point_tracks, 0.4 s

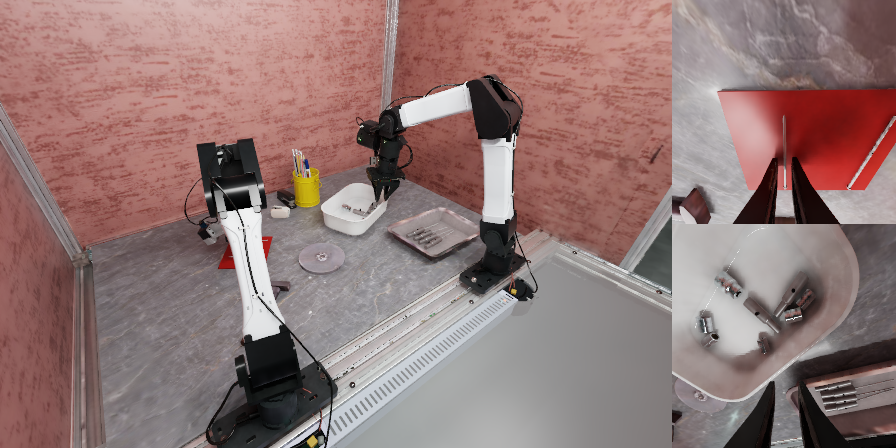R 140 -83 960, -6 79 61, 98 -8 20, 26. L -247 82 867, 1 85 53, -2 -53 85, 17. Camera 561, 0 -84 -55
0: (387.7, 161.7, 0.886)
1: (374.2, 197.6, 0.955)
2: (388.5, 196.6, 0.965)
10: (240.1, 216.5, 0.803)
11: (248.9, 249.5, 0.883)
12: (246.0, 257.6, 0.852)

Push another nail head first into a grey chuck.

0: (370.5, 156.5, 0.926)
1: (357.4, 192.9, 0.984)
2: (366.1, 187.0, 1.020)
10: (240.1, 216.5, 0.803)
11: (249.0, 249.4, 0.883)
12: (246.0, 257.6, 0.852)
